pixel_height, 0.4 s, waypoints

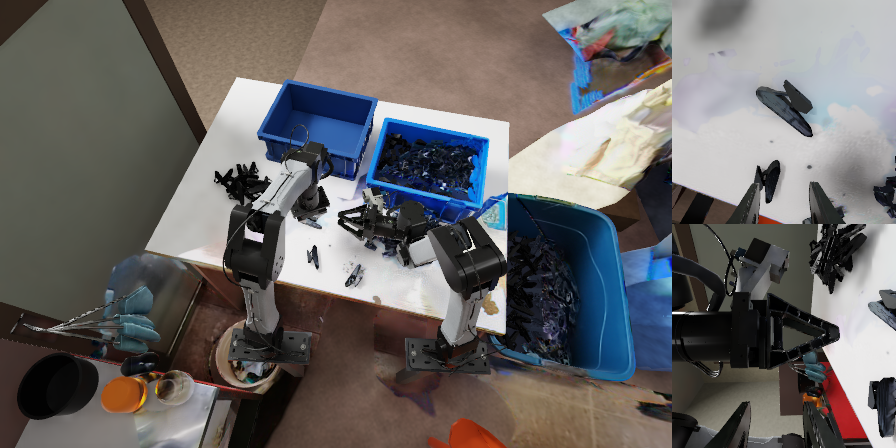R 10 820 445, -98 1 21, 1 100 -3, 37. L -79 871 478, 0 100 -1, 93 0 36, 35. Camera 959, -1 89 46, 100 1 0

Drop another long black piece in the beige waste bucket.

R343220142500499500501 L313218073499410501501
